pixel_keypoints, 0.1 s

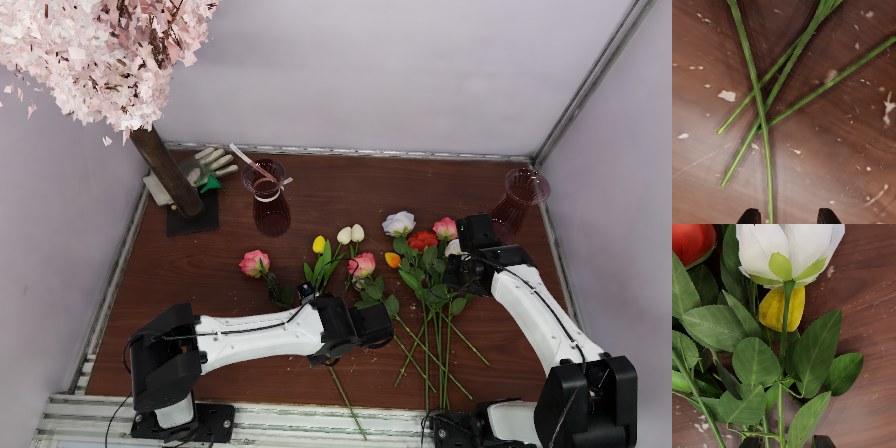R 280 123 915, 9 23 97, 96 26 -15, 21. L -21 240 863, -10 26 96, 89 -40 20, 29. Camera 959, 1 -53 -85

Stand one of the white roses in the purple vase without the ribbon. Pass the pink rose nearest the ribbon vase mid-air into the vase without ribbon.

R638572495617578495632585496 L496677495499672495477691489
